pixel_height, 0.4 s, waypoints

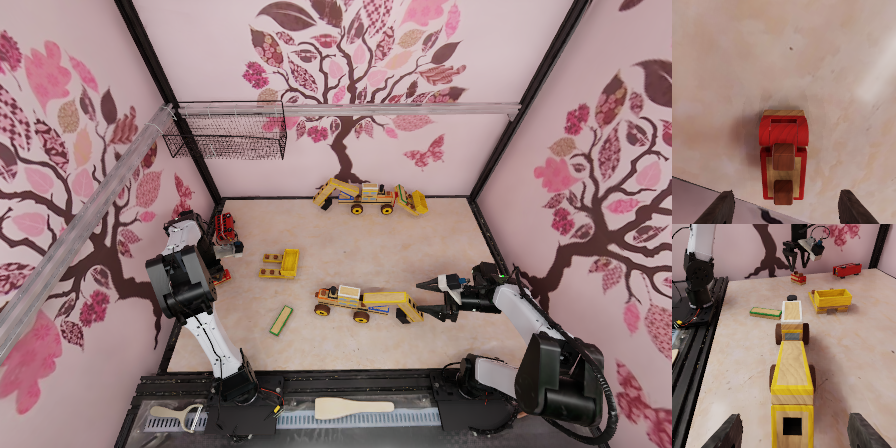R 236 709 319, -96 22 17, 17 -1 98, 59. L -411 820 464, 0 100 0, 47 0 -88, 58. Camera 887, 0 77 63, 100 0 0

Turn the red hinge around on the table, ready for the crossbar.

R421297178500500500501 L221277021500501501501
